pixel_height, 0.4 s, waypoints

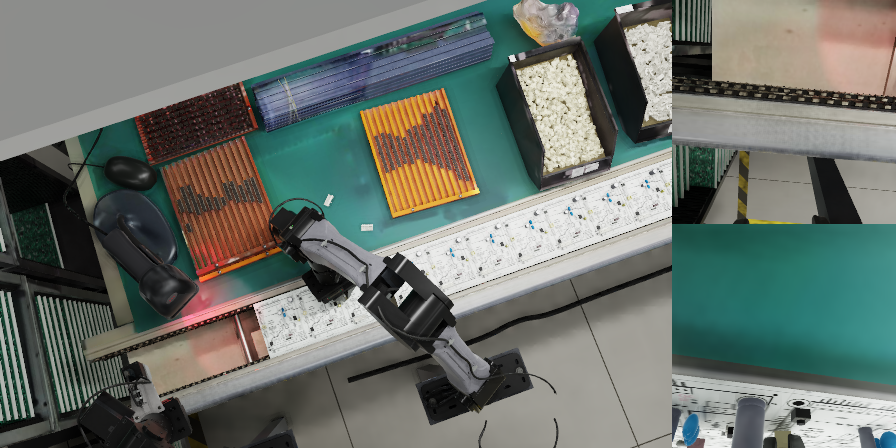R 12 1327 110, 25 89 -38, 83 1 56, 7. L -304 1233 -113, -7 99 15, 91 0 42, 30. Camera 1337, 0 98 19, 100 0 0

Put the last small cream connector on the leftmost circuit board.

R343294010500500500513 L166416104500500500500
